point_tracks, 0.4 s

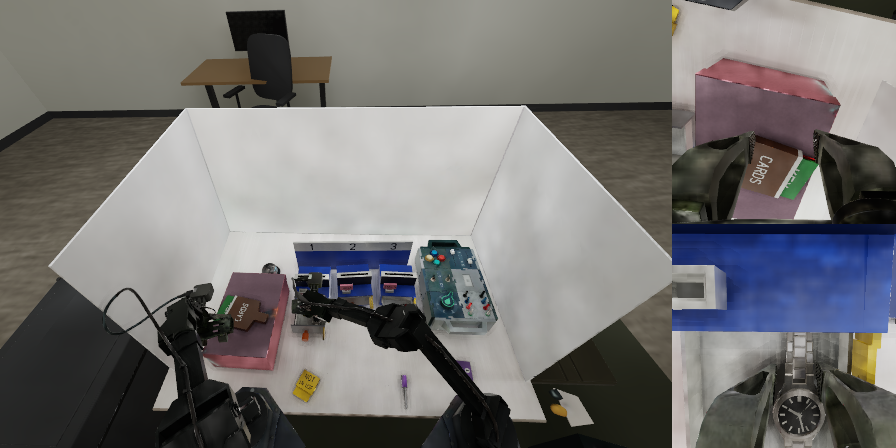R -70 322 1040, 3 43 90, 100 0 -4, 27. L -337 325 789, 2 63 78, -99 14 -8, 50. Camera 1010, -3 -69 -72
0: (313.5, 306.0, 0.932)
1: (310.5, 311.4, 1.041)
2: (323.3, 311.6, 1.039)
10: (197.7, 325.5, 0.695)
11: (202.3, 342.7, 0.786)
12: (227.9, 338.4, 0.791)

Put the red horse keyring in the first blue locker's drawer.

0: (313.6, 303.2, 0.923)
1: (310.8, 308.8, 1.033)
2: (323.6, 309.2, 1.030)
10: (197.7, 325.5, 0.696)
11: (202.4, 342.7, 0.786)
12: (227.9, 338.5, 0.792)
